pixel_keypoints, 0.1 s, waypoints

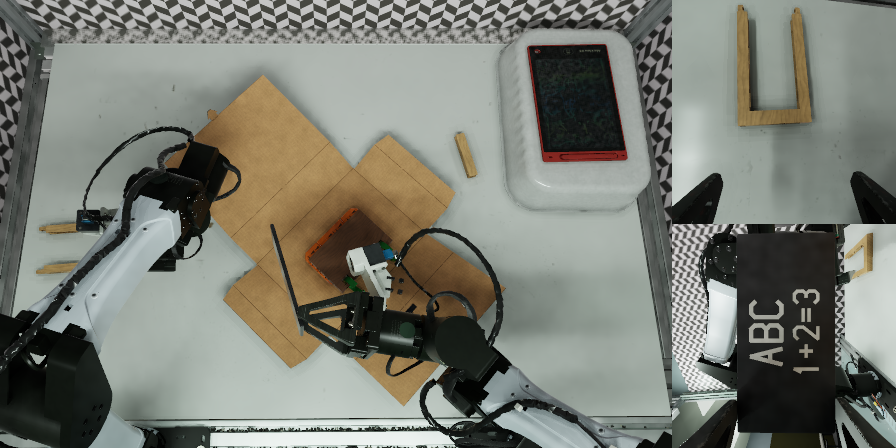R -37 121 626, -99 -16 -1, -7 37 93, 68. L -311 12 793, -62 13 77, -3 -99 14, 89. Camera 851, 1 -25 -97

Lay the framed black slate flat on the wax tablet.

R563663499472632510471648488 L328493513294466502292568489
